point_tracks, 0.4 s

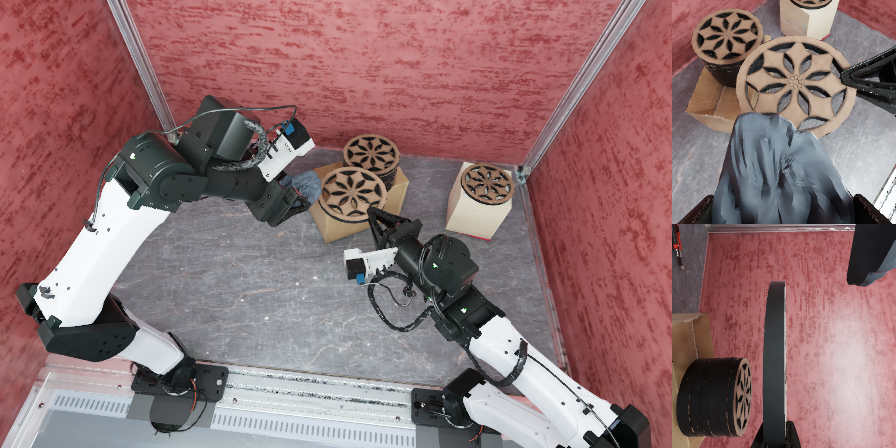R 70 -17 719, -58 -68 45, 3 -57 -82, 9. L -75 -56 647, 57 6 82, 57 69 -45, 74. Camera 904, 3 -56 -83
0: (415.8, 261.1, 0.665)
1: (372.4, 219.4, 0.731)
2: (374.1, 210.3, 0.707)
10: (236.4, 180.3, 0.549)
11: (306.7, 209.7, 0.626)
12: (278.3, 173.8, 0.668)

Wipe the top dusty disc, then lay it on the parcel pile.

0: (416.9, 260.7, 0.660)
1: (373.7, 216.7, 0.721)
2: (374.9, 210.5, 0.705)
10: (236.5, 180.5, 0.549)
11: (300.1, 201.4, 0.635)
12: (284.3, 181.4, 0.659)
